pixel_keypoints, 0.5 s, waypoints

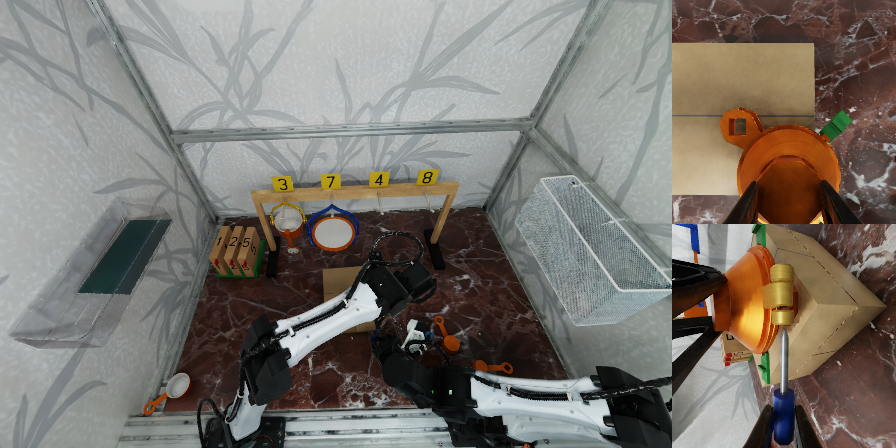R 99 292 713, -43 -25 87, 39 81 43, 12. L 107 198 746, -2 21 98, 99 -10 4, 42. Camera 869, -3 -65 -76

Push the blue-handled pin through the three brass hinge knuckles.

R569718501537665503539672496 L548613500544608499536610502
